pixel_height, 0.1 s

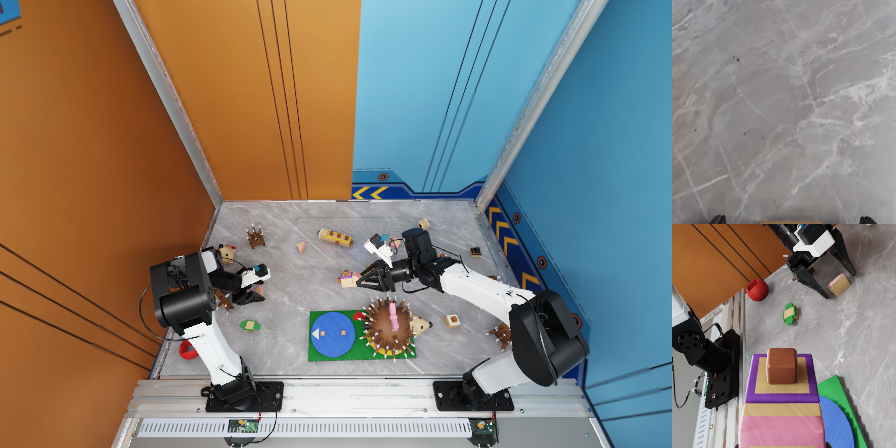R 65 690 377, -94 32 -7, 14 58 80, 31. L -262 863 433, 62 77 15, 22 1 -97, 61. Camera 884, 0 76 65, 100 1 0

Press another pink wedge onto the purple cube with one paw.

R361280194500500500469 L261290022500500499501
